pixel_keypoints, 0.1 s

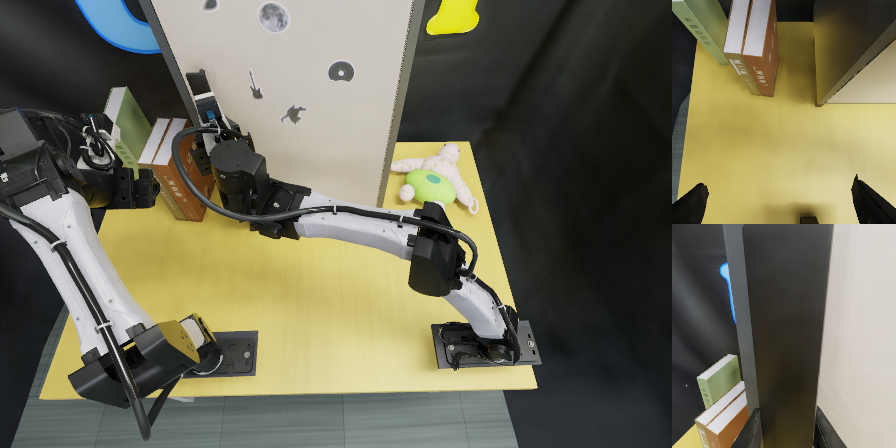R -221 -185 655, -38 -83 41, 92 -33 20, 30. L -369 -64 648, -2 -11 99, 100 -2 2, 90. Camera 963, 0 -51 -86

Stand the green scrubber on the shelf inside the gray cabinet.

R395421506374347512385342501 L249449500326446500261447500
